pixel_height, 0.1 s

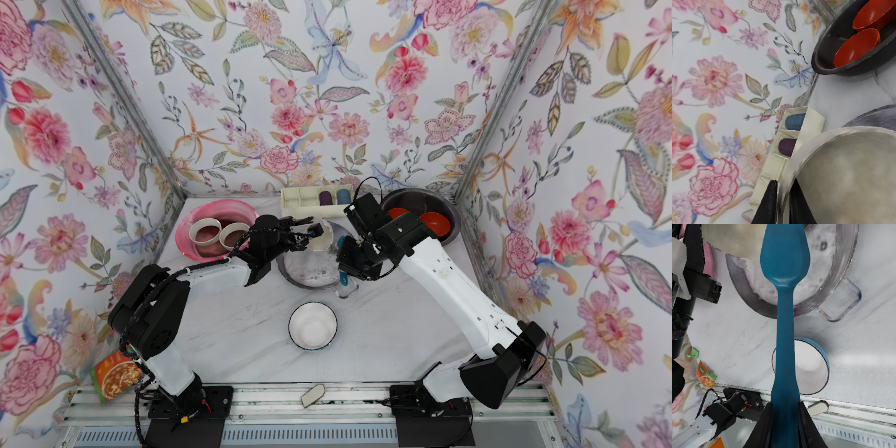R 21 607 367, -41 88 23, 86 46 -22, 19. L -77 665 565, 60 21 77, 36 79 -50, 9. Camera 872, 0 77 64, 100 0 0

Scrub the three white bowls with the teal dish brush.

R345268265500501500481 L312220214524511501491
